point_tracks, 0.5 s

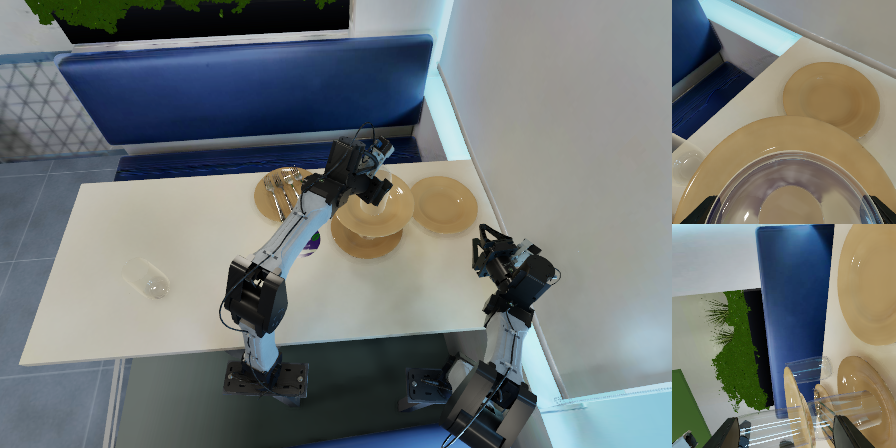R 359 28 895, -20 -73 66, -1 67 74, 53. L 106 -117 913, 59 -18 78, 69 62 -37, 76. Camera 1003, 0 -51 -86
0: (504.6, 274.9, 0.816)
1: (485.0, 225.5, 0.868)
2: (475.8, 244.7, 0.922)
10: (351.4, 182.5, 0.819)
11: (392.1, 189.2, 0.895)
12: (364.4, 167.3, 0.931)

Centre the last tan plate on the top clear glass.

0: (484.3, 265.6, 0.906)
1: (467.6, 226.2, 0.980)
2: (463.0, 243.6, 1.020)
10: (351.5, 173.9, 0.794)
11: (395.3, 183.6, 0.868)
12: (361.9, 158.1, 0.910)
